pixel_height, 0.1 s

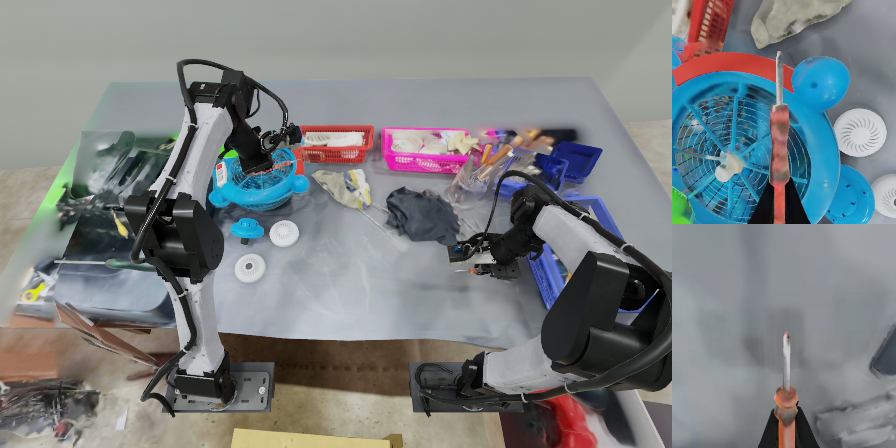R 336 690 259, -13 99 -2, 1 2 100, 9. L -175 581 487, 20 96 20, 32 13 -94, 5. Camera 747, -1 87 49, 100 1 0

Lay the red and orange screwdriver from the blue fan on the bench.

R477272056500502501491 L267167165500500500495
